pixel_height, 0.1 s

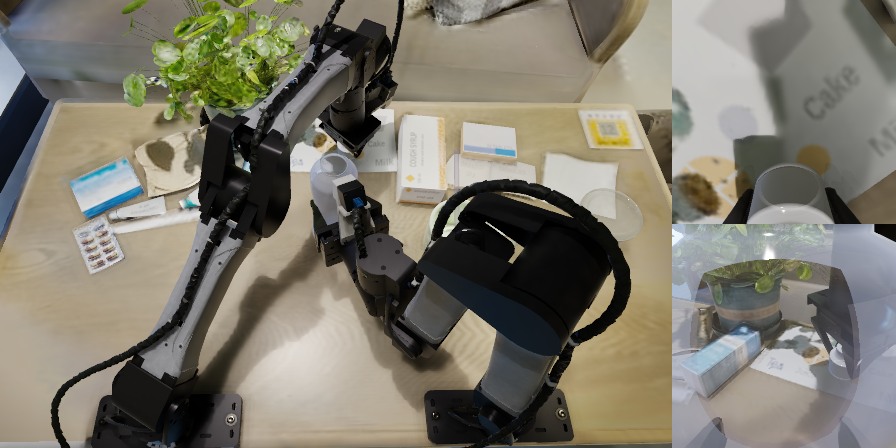R 2 622 384, -38 13 92, 93 -1 38, 63. L 27 694 548, 5 99 11, 72 4 -69, 40. Camera 723, 1 88 48, 100 -1 0

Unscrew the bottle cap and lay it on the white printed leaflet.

R335202100502499502460 L349147022502500498460
